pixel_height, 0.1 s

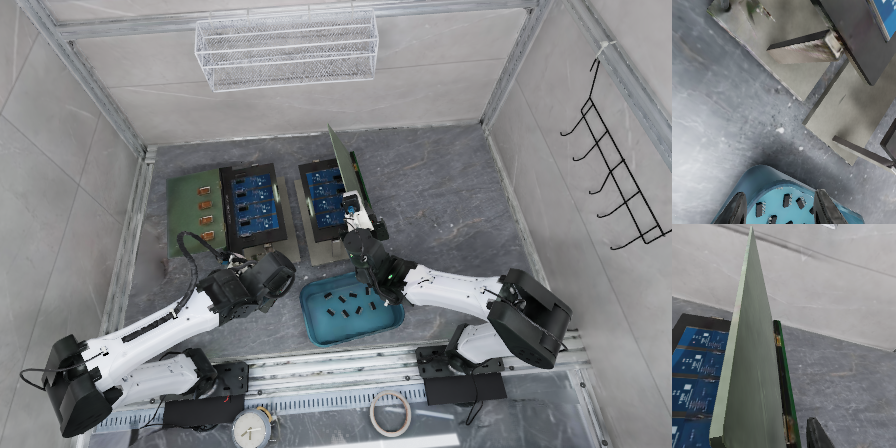R 47 758 450, -6 20 98, 95 -29 12, 23. L -152 830 298, 11 86 50, 51 -48 71, 38. Camera 973, -1 88 47, 100 1 0

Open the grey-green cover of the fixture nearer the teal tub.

R376201227497508554499 L300290125488519529494
